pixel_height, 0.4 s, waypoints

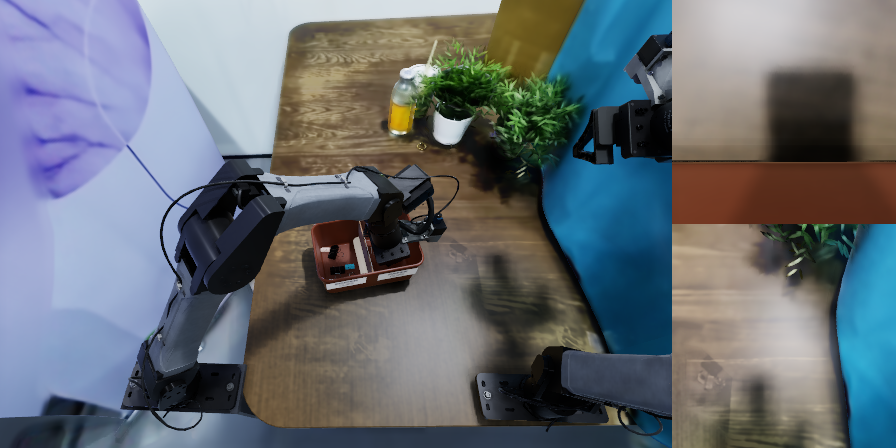R 372 345 338, 1 87 49, 100 0 -3, 91. L 95 649 339, 22 97 3, 18 -1 -98, 25. Camera 667, -4 84 55, 100 4 0

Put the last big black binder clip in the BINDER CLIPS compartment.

R614150322500500500501 L392256018499500501491
